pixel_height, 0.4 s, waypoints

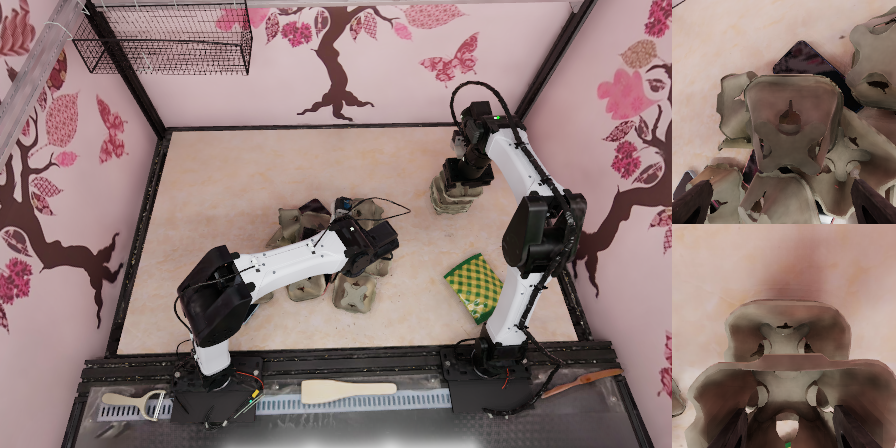R 322 787 557, 2 99 14, 100 -3 8, 56. L -29 782 389, -34 73 59, 91 42 1, 92. Camera 917, 0 87 49, 100 0 0

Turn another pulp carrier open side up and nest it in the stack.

R454186104503501500512 L321239114499504494499
